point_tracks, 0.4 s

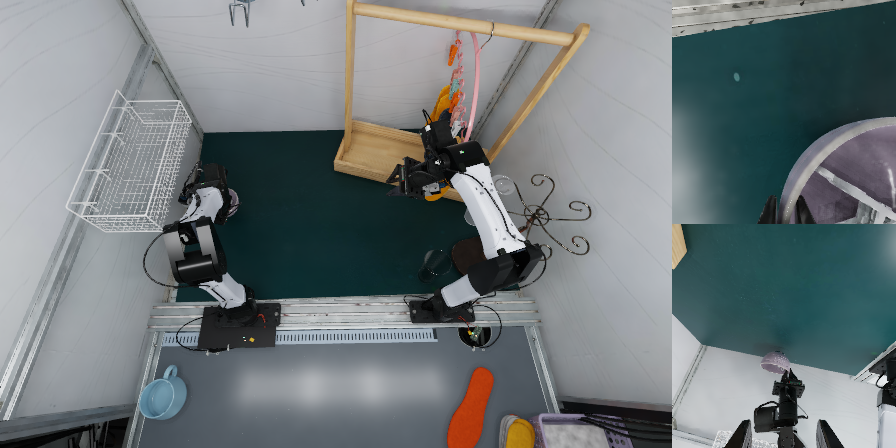R 151 -101 835, -59 20 78, 0 97 -25, 33. L -410 -32 1034, -40 24 89, 16 -94 32, 10. Camera 985, 0 -45 -89
0: (426.1, 173.4, 0.742)
1: (390.0, 178.7, 0.842)
2: (390.8, 196.7, 0.829)
10: (218.5, 204.3, 0.927)
11: (217.8, 210.6, 1.039)
12: (215.4, 218.6, 1.029)

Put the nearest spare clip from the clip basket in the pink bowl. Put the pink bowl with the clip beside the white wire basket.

0: (426.1, 173.3, 0.742)
1: (389.9, 178.8, 0.842)
2: (390.8, 196.6, 0.829)
10: (219.6, 207.7, 0.945)
11: (219.5, 213.4, 1.056)
12: (217.5, 220.2, 1.049)
